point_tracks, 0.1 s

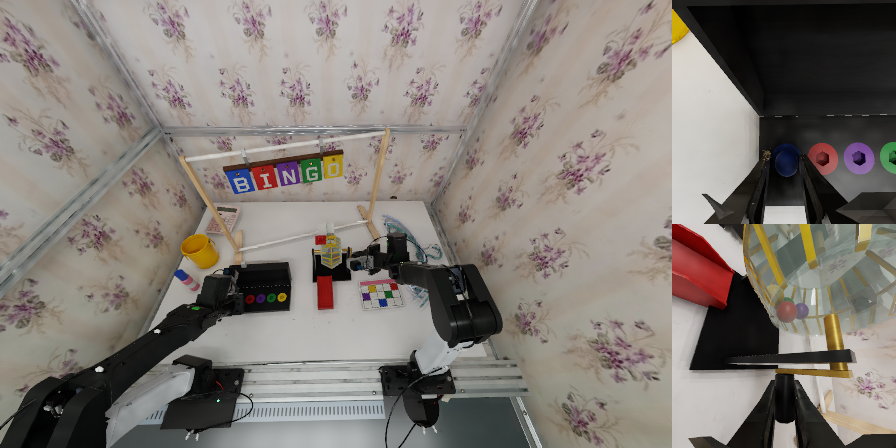R 76 121 827, -73 -5 68, -5 -99 -13, 18. L -349 266 767, -5 15 99, 100 -4 6, 32. Camera 791, 1 -64 -77
0: (383.8, 260.9, 0.745)
1: (356.2, 260.5, 0.829)
2: (355.8, 250.9, 0.824)
10: (221.1, 307.4, 0.648)
11: (244.6, 299.1, 0.769)
12: (229.6, 299.9, 0.766)

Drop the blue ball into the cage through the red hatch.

0: (383.7, 261.3, 0.745)
1: (356.2, 260.4, 0.829)
2: (355.9, 252.1, 0.826)
10: (221.2, 307.1, 0.648)
11: (245.0, 297.9, 0.768)
12: (230.3, 298.8, 0.766)
